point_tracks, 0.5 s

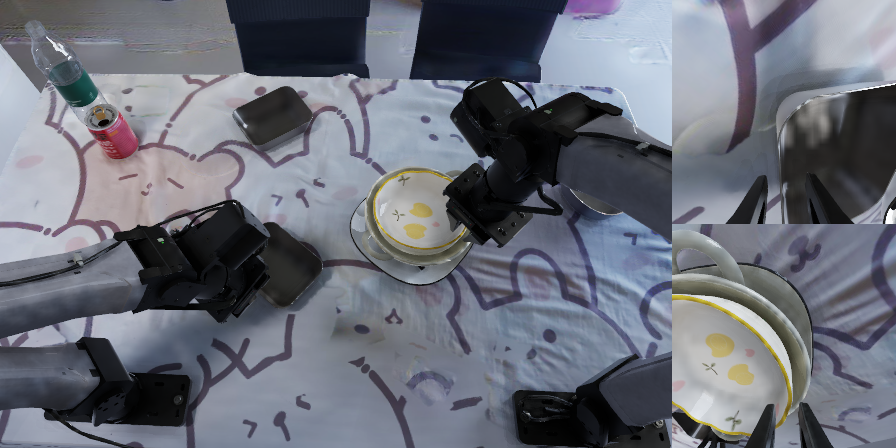R 184 8 682, -13 40 91, 68 70 -22, 19. L -125 96 739, 27 21 94, 63 -78 -1, 30. Camera 737, -2 -46 -89
0: (500.8, 190.8, 0.573)
1: (454.1, 220.1, 0.686)
2: (473.9, 239.2, 0.678)
10: (216.6, 278.0, 0.626)
11: (265.4, 273.3, 0.738)
12: (245.4, 298.1, 0.739)

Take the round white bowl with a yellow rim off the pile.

0: (501.1, 191.9, 0.575)
1: (454.6, 221.8, 0.687)
2: (473.8, 240.0, 0.679)
10: (194.9, 261.5, 0.558)
11: (252.8, 257.7, 0.670)
12: (231.0, 285.1, 0.671)
